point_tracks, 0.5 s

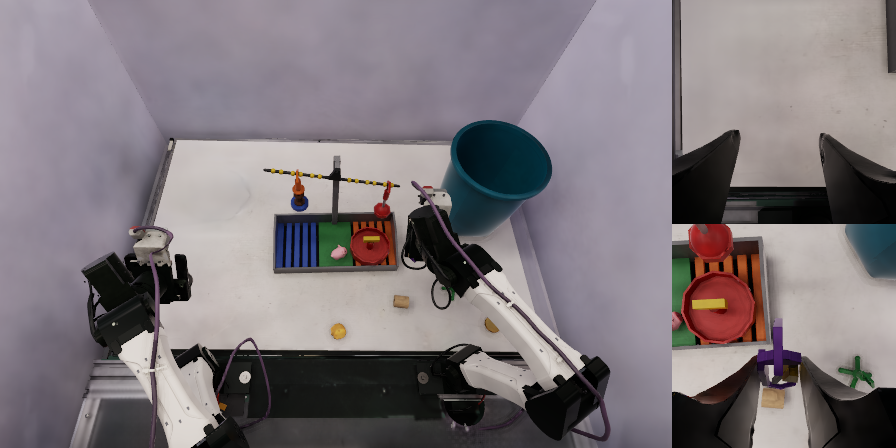R 197 42 885, 0 -32 95, 100 3 1, 29. L -365 121 825, -1 -34 94, 100 1 1, 63. Camera 987, 2 -49 -87
0: (429.6, 262.2, 0.771)
1: (407.5, 241.0, 0.884)
2: (428.0, 241.6, 0.885)
10: (148.5, 307.5, 0.712)
11: (192.3, 277.9, 0.826)
12: (154.9, 277.7, 0.824)

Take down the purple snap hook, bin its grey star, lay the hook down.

0: (393.6, 273.0, 0.806)
1: (378.7, 279.1, 0.921)
2: (385.1, 274.6, 0.925)
10: (148.4, 307.5, 0.712)
11: (192.3, 277.9, 0.825)
12: (154.7, 277.8, 0.824)
